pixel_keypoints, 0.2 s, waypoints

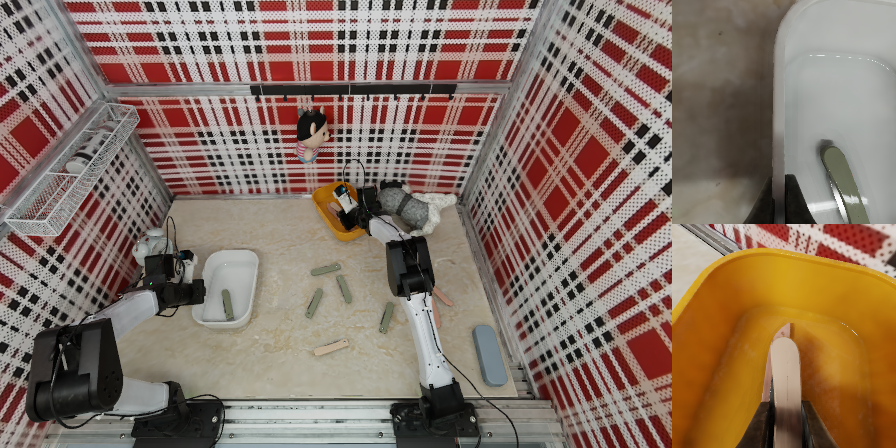R 23 -40 1160, -49 -11 86, 75 -56 35, 22. L -399 197 935, 12 13 98, 99 -10 -11, 5. Camera 902, 0 -64 -77

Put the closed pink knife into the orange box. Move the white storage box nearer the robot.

R523487498501485498507479494 L340604497368599498363599497
